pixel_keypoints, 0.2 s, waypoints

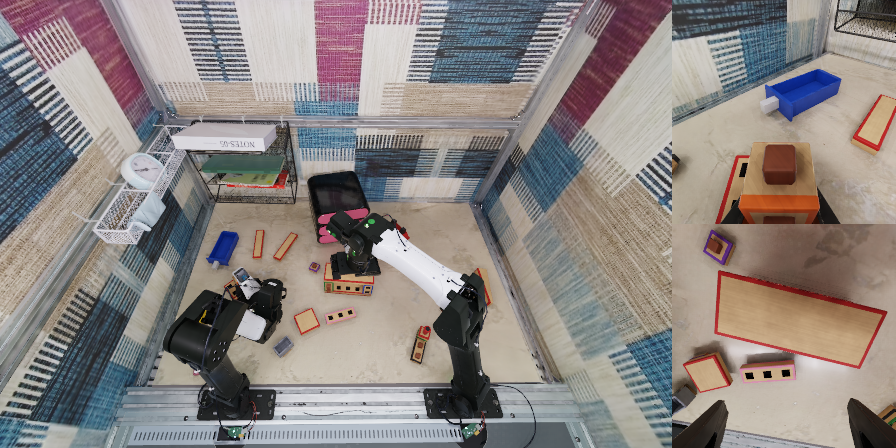R 47 147 836, -10 53 84, 99 -6 16, 85. L -304 195 929, -68 -36 64, 71 -53 45, 31. Camera 911, 1 -63 -78

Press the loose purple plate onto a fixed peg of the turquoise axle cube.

R522547501497576500535571502 L426620500410587491404594506
